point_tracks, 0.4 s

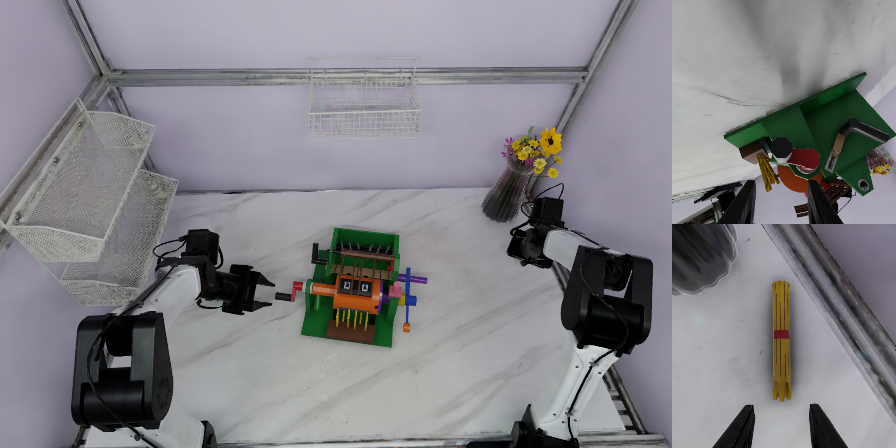R 498 74 1020, 26 17 95, 88 37 -31, 36. L -155 159 878, 65 26 71, 15 -96 22, 37. Camera 878, 0 -64 -77
0: (536.1, 246.9, 0.906)
1: (514.7, 248.0, 1.029)
2: (536.6, 256.4, 1.011)
10: (221.7, 286.3, 0.793)
11: (269.7, 281.6, 0.884)
12: (264.9, 307.0, 0.872)

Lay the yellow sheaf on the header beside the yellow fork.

0: (534.3, 248.0, 0.928)
1: (513.6, 248.9, 1.051)
2: (535.1, 257.0, 1.034)
10: (221.7, 286.4, 0.793)
11: (269.7, 281.4, 0.885)
12: (264.9, 307.2, 0.872)
